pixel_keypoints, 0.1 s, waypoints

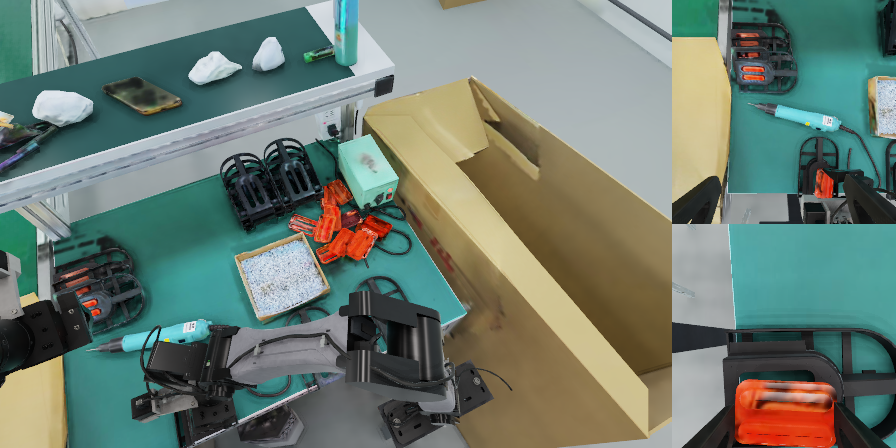R -240 322 703, -38 61 69, -35 -79 50, 68. L -384 144 527, -17 10 98, 91 -36 20, 91. Camera 818, -1 -52 -85

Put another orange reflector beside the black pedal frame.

R378739518368792530363752499 L154687500259634501170687500
